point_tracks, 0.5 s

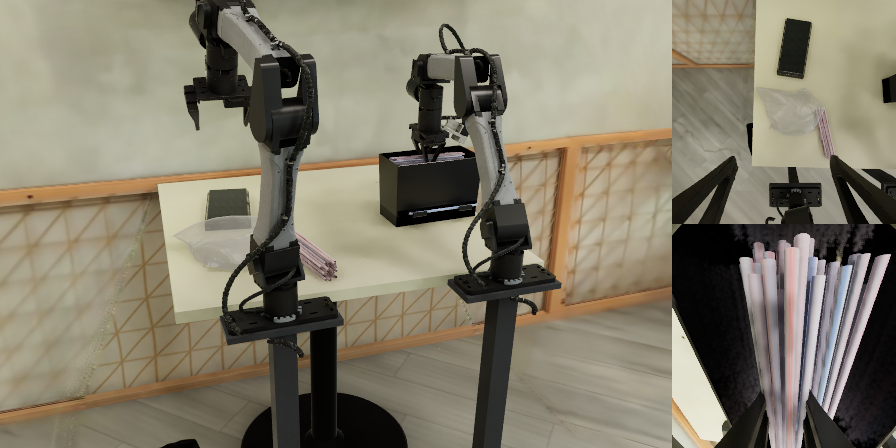R 231 -159 1652, 0 89 45, 34 42 -84, 30. L -227 -202 1290, -14 66 74, 95 -12 29, 93. Camera 613, 0 -93 -37
0: (429.8, 115.8, 1.599)
1: (422.5, 158.2, 1.673)
2: (431.4, 164.8, 1.632)
10: (222.1, 72.0, 1.201)
11: (249.6, 120.0, 1.306)
12: (192.7, 124.5, 1.273)

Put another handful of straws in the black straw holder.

0: (432.3, 119.1, 1.584)
1: (427.4, 162.9, 1.650)
2: (431.0, 165.9, 1.633)
10: (222.1, 71.9, 1.201)
11: (249.7, 119.9, 1.306)
12: (192.6, 124.4, 1.273)
